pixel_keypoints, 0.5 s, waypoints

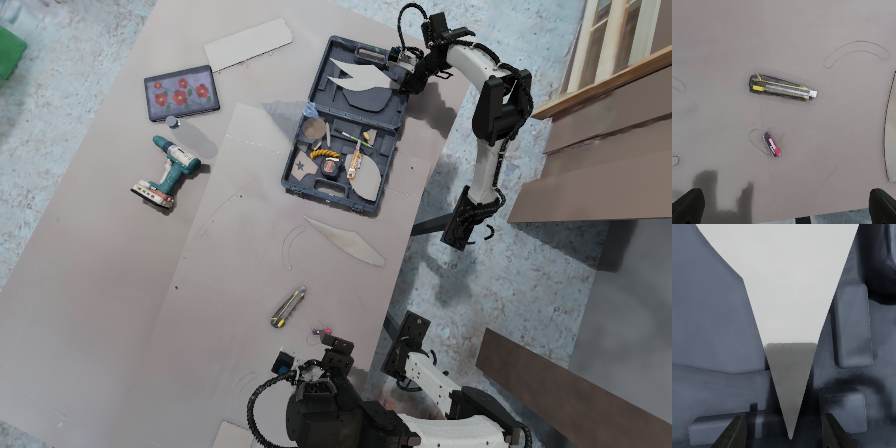R 229 -469 948, -39 2 92, 38 -91 18, 45. L -48 280 598, -42 -13 90, 45 -89 9, 94. Camera 938, 0 -9 -100

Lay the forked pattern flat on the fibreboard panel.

R588268513561302513566282508 L501751500490659500465732500
